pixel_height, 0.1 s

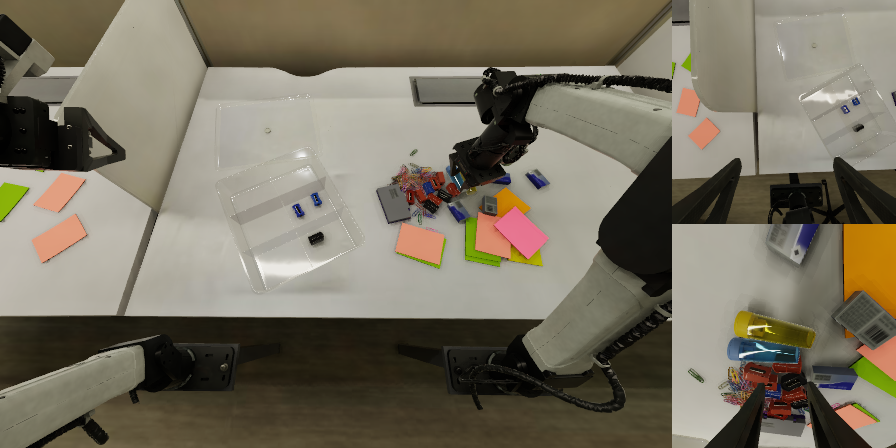R 295 504 340, -1 100 6, 33 6 -94, 43. L -340 257 222, 3 89 46, 100 -1 -4, 94. Camera 554, -1 91 41, 100 1 0

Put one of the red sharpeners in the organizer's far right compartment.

R456185035495503500499 L080152296500500500500
